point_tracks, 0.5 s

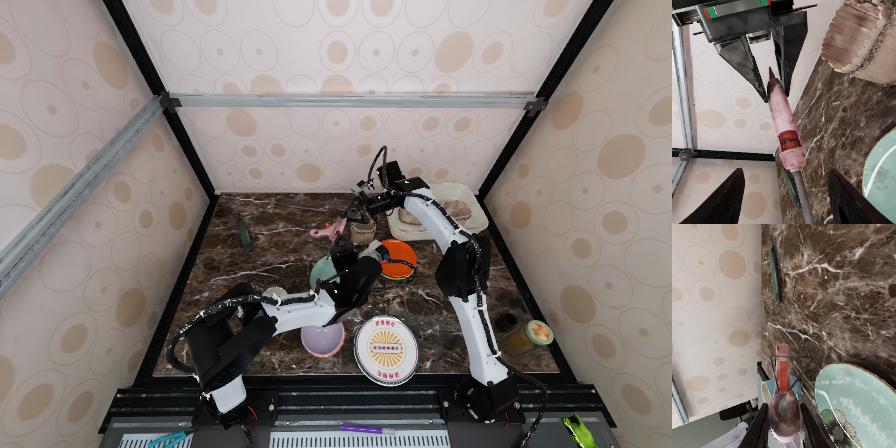R 29 -23 816, -88 33 34, 47 50 73, 22. L 20 60 748, -14 -62 77, 30 71 63, 58. Camera 794, 1 -64 -77
0: (380.8, 203.4, 0.775)
1: (342.1, 213.3, 0.800)
2: (348.0, 220.3, 0.831)
10: (350.7, 277.0, 0.656)
11: (346.7, 253.4, 0.773)
12: (339.0, 235.6, 0.724)

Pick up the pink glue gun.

0: (380.8, 203.3, 0.775)
1: (343.7, 215.1, 0.808)
2: (346.5, 218.4, 0.823)
10: (357.3, 276.8, 0.685)
11: (347.0, 250.0, 0.794)
12: (335.3, 238.4, 0.736)
